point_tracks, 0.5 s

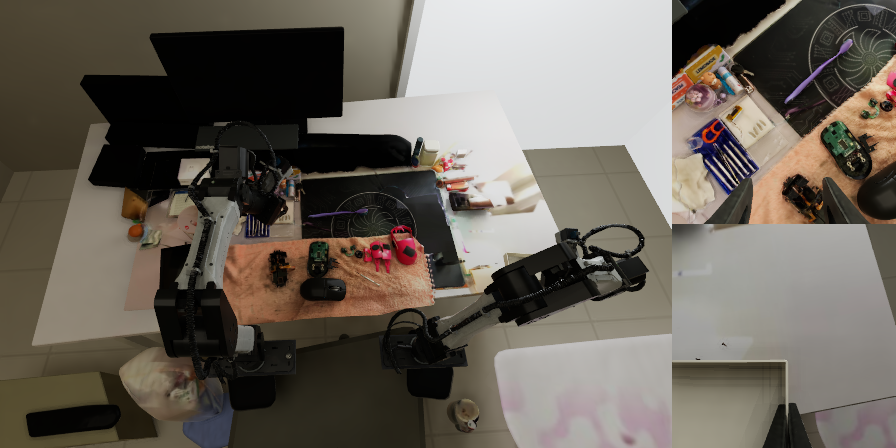R 550 117 955, 3 -9 100, 100 7 -2, 2. L -146 -47 901, 36 4 93, 78 53 -33, 47. Camera 968, 0 -48 -88
0: (575.9, 279.9, 0.835)
1: (542.8, 268.5, 0.955)
2: (551.2, 269.2, 0.954)
10: (248.1, 200.2, 0.789)
11: (286.8, 211.9, 0.890)
12: (267.0, 198.1, 0.912)

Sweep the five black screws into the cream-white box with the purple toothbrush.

0: (601.5, 321.0, 0.785)
1: (559.0, 301.8, 0.902)
2: (566.8, 300.9, 0.904)
10: (285.9, 190.2, 0.913)
11: (323.1, 211.9, 0.981)
12: (317.8, 192.2, 1.013)
